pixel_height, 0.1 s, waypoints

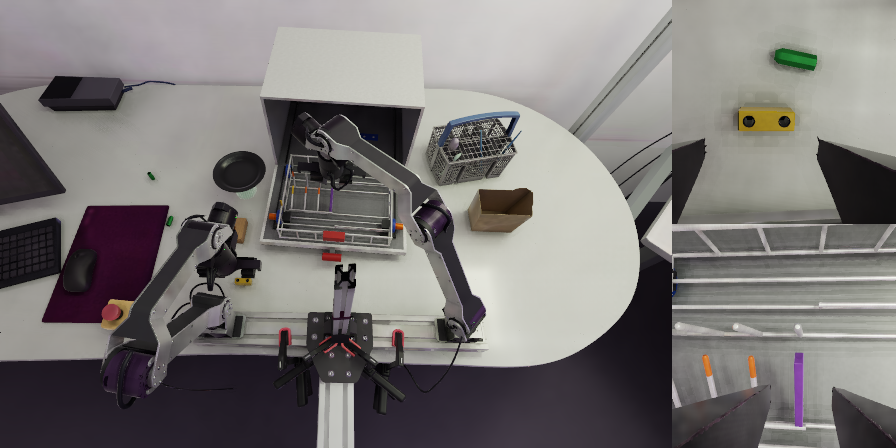R -3 756 540, 2 97 25, 100 0 -9, 33. L -248 844 313, 2 100 2, 100 -2 -3, 63. Camera 920, 1 88 48, 100 -1 0

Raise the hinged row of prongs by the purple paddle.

R332183161499500499501 L238281044495501502501
